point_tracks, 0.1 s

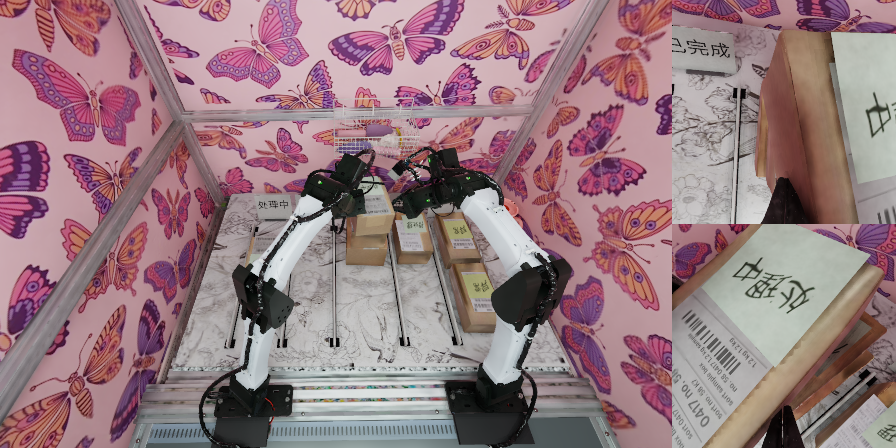R 163 -52 814, -67 16 73, 59 -48 65, 0. L 40 -47 814, 20 5 98, 97 -14 -19, 0. Camera 887, -1 -62 -78
0: (430.2, 196.4, 0.727)
1: (390.8, 207.7, 0.808)
2: (394.0, 204.6, 0.821)
10: (342.5, 202.4, 0.696)
11: (353.3, 207.2, 0.812)
12: (346.5, 208.3, 0.816)

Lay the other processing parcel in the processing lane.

0: (421.3, 198.5, 0.683)
1: (378.5, 209.1, 0.756)
2: (381.5, 205.5, 0.770)
10: (338.7, 203.0, 0.659)
11: (356.7, 205.7, 0.769)
12: (349.7, 206.8, 0.776)
